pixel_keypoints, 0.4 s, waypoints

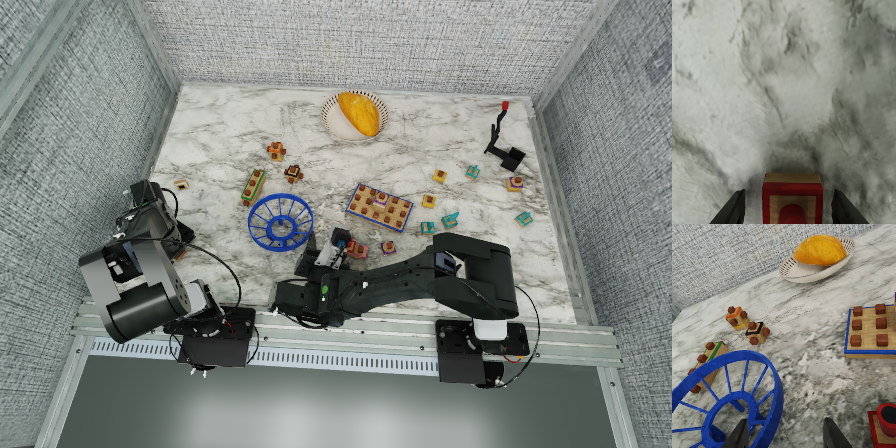R -31 33 816, -3 -73 68, 92 25 30, 41. L -401 68 916, -24 34 91, 50 -76 41, 50. Camera 865, 0 -46 -89

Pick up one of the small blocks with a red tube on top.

R486590500472517499500527501 L331519501343537490337546513
